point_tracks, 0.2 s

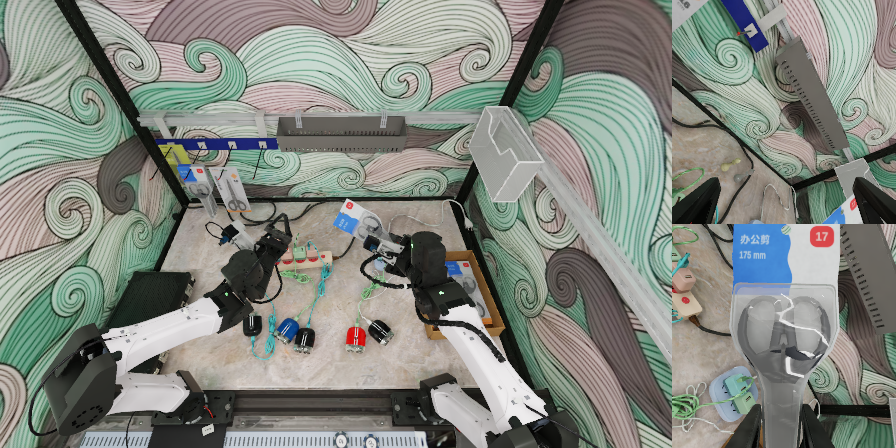R 142 44 761, -28 -42 86, 44 -86 -27, 29. L -157 8 754, 15 -76 63, 51 -48 -71, 95. Camera 883, -1 -64 -77
0: (412.9, 265.1, 0.658)
1: (385.1, 248.4, 0.768)
2: (394.1, 232.9, 0.755)
10: (261.8, 266.1, 0.679)
11: (284.5, 216.1, 0.713)
12: (268.8, 236.9, 0.795)

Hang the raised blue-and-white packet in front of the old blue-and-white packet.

0: (399.1, 259.2, 0.673)
1: (373.2, 236.0, 0.773)
2: (380.4, 223.1, 0.755)
10: (275.7, 261.7, 0.682)
11: (290.8, 209.5, 0.714)
12: (280.7, 234.3, 0.801)
